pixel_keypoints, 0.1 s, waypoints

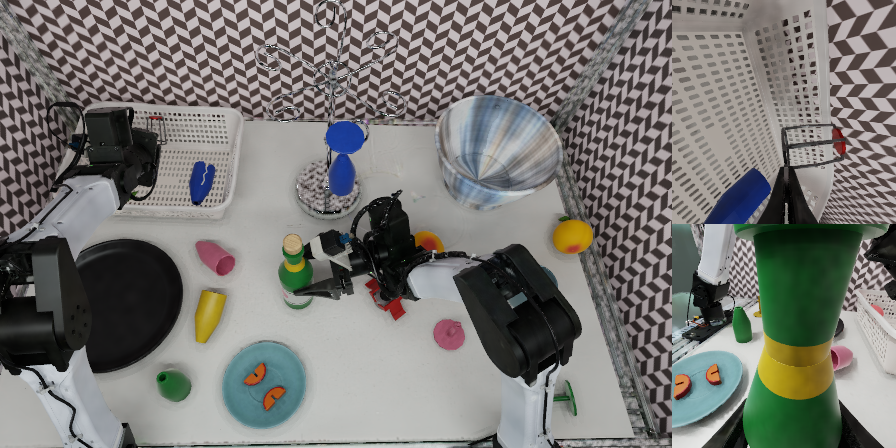R -67 88 806, -97 24 -1, -22 -87 43, 60. L -367 -153 912, -6 -38 92, 24 -90 -36, 3. Camera 851, 3 -49 -87

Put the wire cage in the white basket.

R528551499465591511460560490 L301423526321396527320408523
